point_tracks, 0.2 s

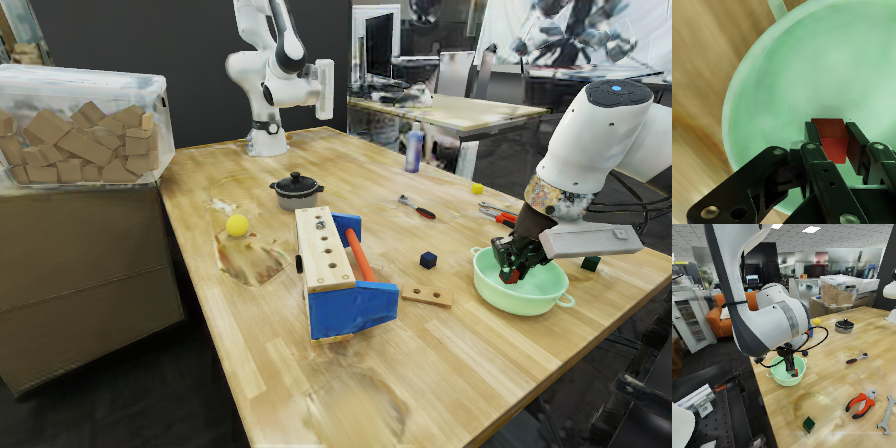R 341 94 634, -2 75 66, -100 4 -8, 25. Camera 426, -1 -87 -49
0: (540.0, 226.2, 0.554)
1: (524.3, 272.1, 0.635)
2: (502.1, 273.4, 0.632)

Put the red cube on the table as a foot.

0: (542.9, 223.9, 0.551)
1: (521.4, 270.6, 0.631)
2: (511.2, 271.3, 0.630)
